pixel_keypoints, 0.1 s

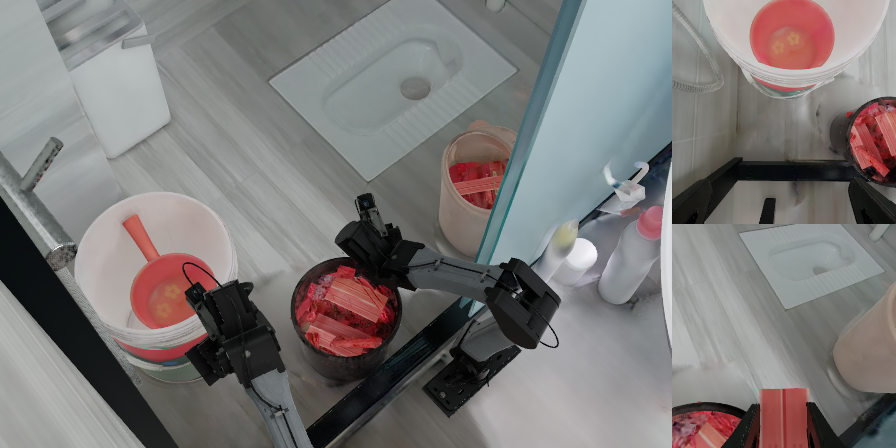R 80 16 1743, -3 -38 93, 97 -25 -7, 32. L -191 200 1440, -33 9 94, 75 -59 31, 92. Camera 1874, 0 -47 -89

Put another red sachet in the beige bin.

R547533505544494503564493501 L404679500
